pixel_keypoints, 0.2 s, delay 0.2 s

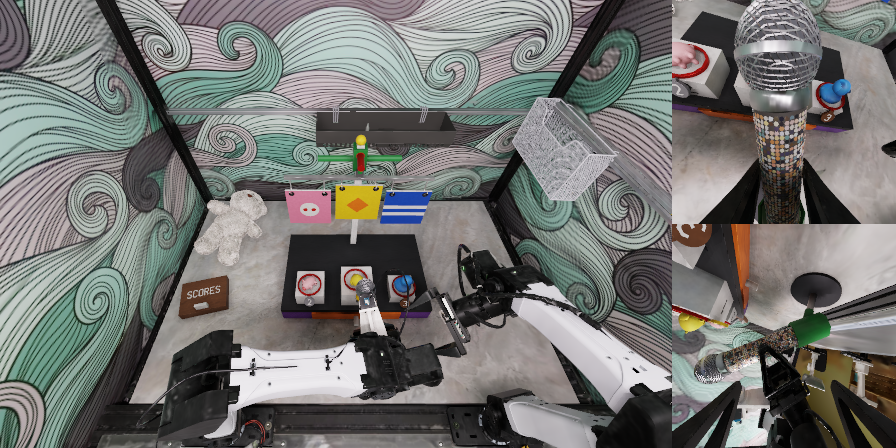R 186 234 611, -82 47 32, 36 86 -35, 97. L 89 242 643, 6 -11 99, 98 -21 -8, 40. Camera 792, 0 -65 -76

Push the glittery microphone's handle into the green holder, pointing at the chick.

R636627500570617502597699498 L543699506542653508534655502
